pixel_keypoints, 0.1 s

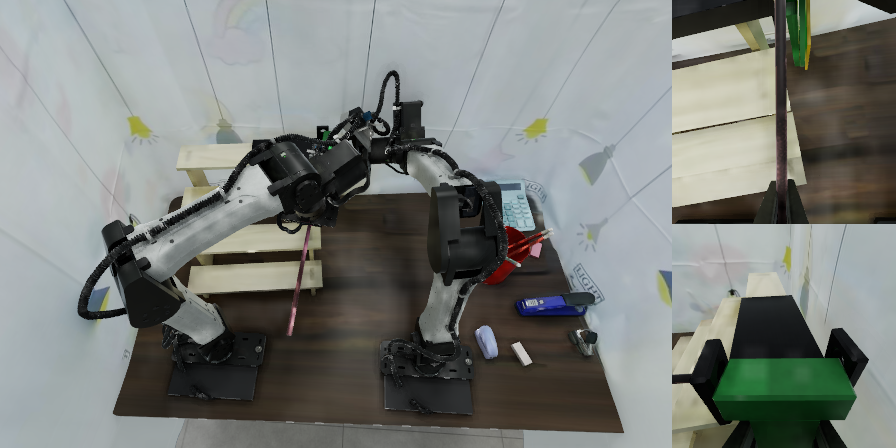R -10 -160 822, -97 0 23, 11 -86 50, 34. L -48 -26 730, -1 9 100, 99 16 0, 6. Camera 855, 0 -51 -86

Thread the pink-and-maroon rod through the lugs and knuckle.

R545397494491409493492397473 L477442512485457510475455510
